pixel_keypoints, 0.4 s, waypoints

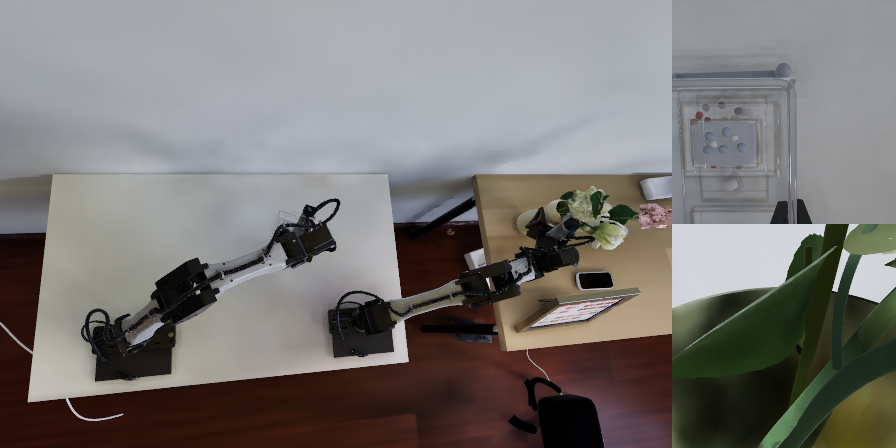R 686 -28 1237, 36 -84 40, 90 42 8, 67. L -112 49 1124, -7 -12 99, 94 32 11, 3. Camera 1158, 19 -25 -95

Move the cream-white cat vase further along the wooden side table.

R706536505701480506721497506 L461537502464528501459525502
